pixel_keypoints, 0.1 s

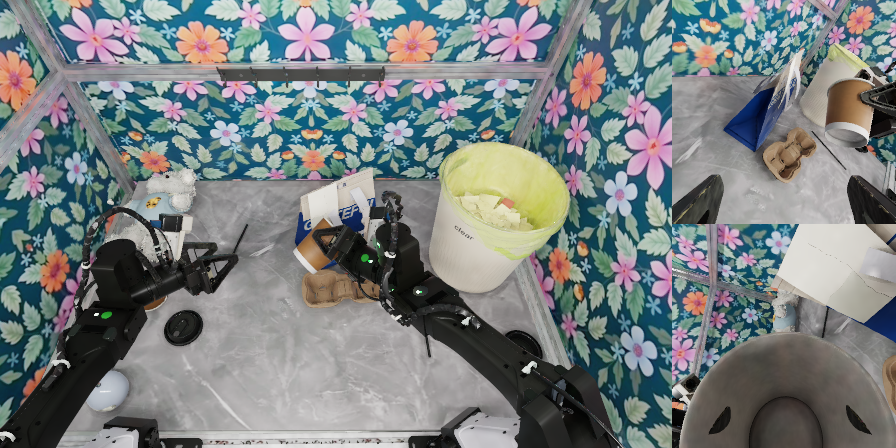R -17 41 774, -74 -30 61, 43 48 76, 76. L -226 58 758, 74 -37 57, 66 19 -73, 89. Camera 895, 0 -62 -78

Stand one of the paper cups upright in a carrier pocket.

R534567521477524527502543519 L311579500386561523361540509
